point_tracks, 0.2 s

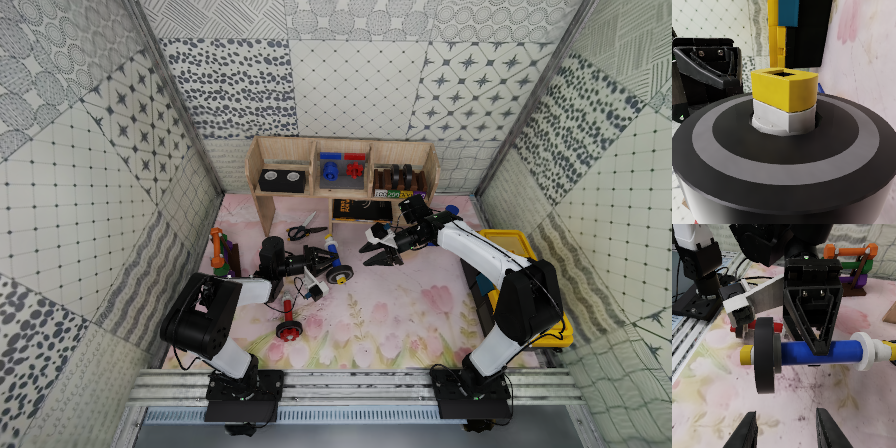R 85 93 773, -87 41 25, -20 -79 59, 38. L -6 105 814, 97 -12 23, -11 64 77, 24. Camera 881, 1 -62 -78
0: (406.0, 239.9, 0.742)
1: (368.9, 265.8, 0.756)
2: (363.5, 248.2, 0.790)
10: (293.7, 265.4, 0.787)
11: (333.3, 263.2, 0.831)
12: (334.8, 255.3, 0.797)

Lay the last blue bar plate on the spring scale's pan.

0: (402.2, 244.7, 0.739)
1: (365.4, 271.7, 0.742)
2: (359.2, 254.2, 0.779)
10: (293.7, 265.5, 0.787)
11: (333.7, 261.2, 0.822)
12: (334.4, 257.6, 0.807)
